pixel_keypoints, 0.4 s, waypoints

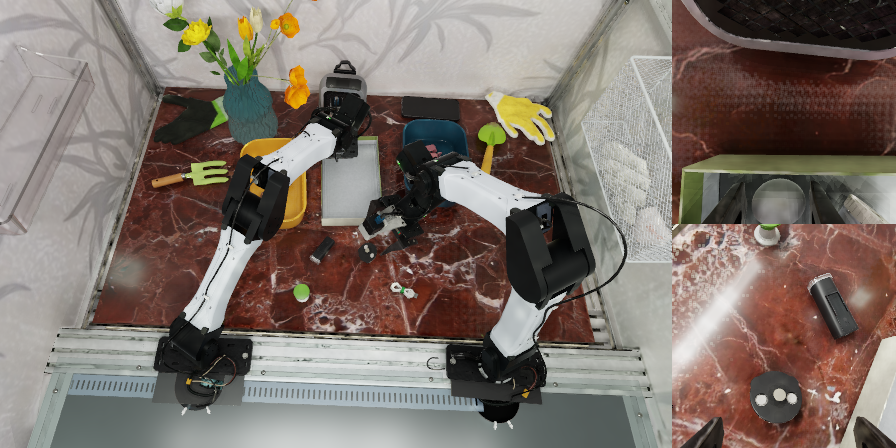R 90 29 895, -59 54 59, -50 -83 26, 75. L 0 -205 1080, -3 -10 99, 100 -2 3, 37. Camera 891, 1 -45 -89

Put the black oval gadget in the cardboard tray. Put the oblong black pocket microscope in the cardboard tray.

R578473501553548499528491501 L500351385512368396493364401
